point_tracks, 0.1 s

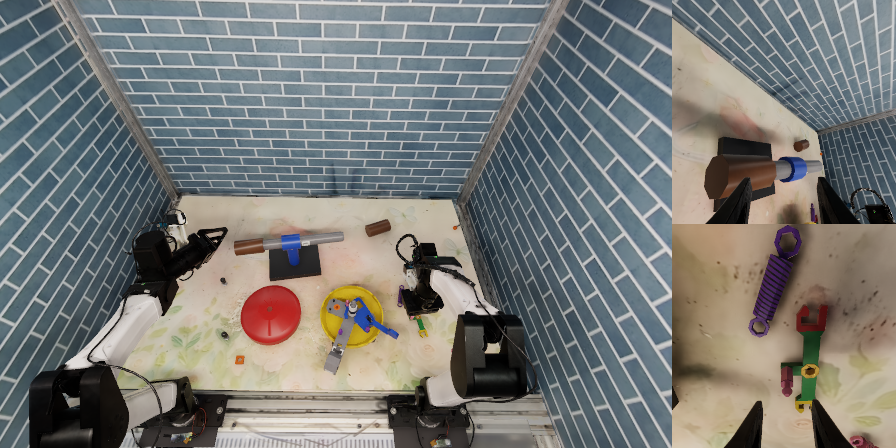R 230 254 878, -2 63 78, 98 -12 13, 34. L -316 32 823, 48 -48 74, 56 -48 -68, 46. Camera 899, 2 -62 -78
0: (425.6, 292.7, 0.785)
1: (406.1, 312.7, 0.875)
2: (423.9, 309.8, 0.882)
10: (182.6, 260.7, 0.735)
11: (223.8, 230.1, 0.801)
12: (216.7, 241.1, 0.845)

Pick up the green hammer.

0: (423.5, 296.7, 0.799)
1: (404.5, 315.6, 0.890)
2: (422.1, 312.7, 0.897)
10: (182.6, 260.6, 0.735)
11: (223.9, 230.0, 0.801)
12: (216.6, 241.1, 0.846)
